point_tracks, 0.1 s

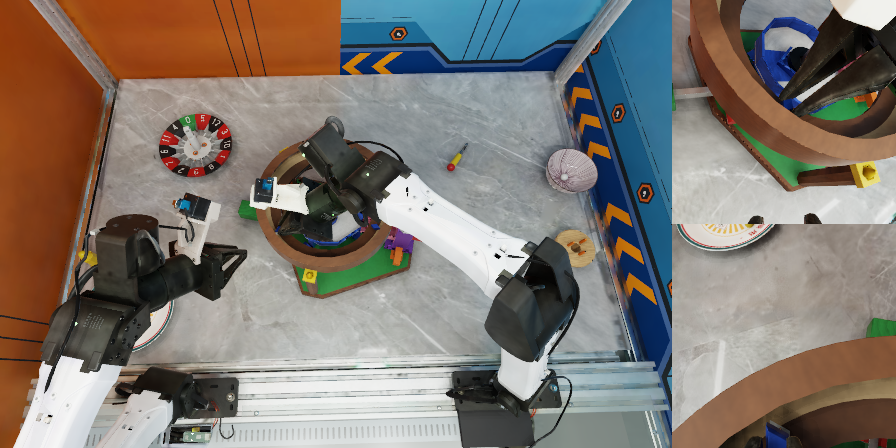R -92 5 713, -69 37 62, -5 -88 46, 10. L -163 47 647, 57 -25 79, 82 26 -51, 18. Camera 837, 0 -36 -93
0: (330.1, 199.6, 0.638)
1: (284.8, 234.2, 0.707)
2: (284.9, 219.6, 0.720)
10: (170.2, 278.9, 0.552)
11: (244.1, 256.3, 0.637)
12: (228.2, 249.5, 0.656)

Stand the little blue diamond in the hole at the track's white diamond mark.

0: (329.8, 199.9, 0.640)
1: (284.9, 233.6, 0.709)
2: (285.0, 221.0, 0.721)
10: (170.1, 278.9, 0.552)
11: (244.0, 256.3, 0.637)
12: (228.1, 249.4, 0.656)
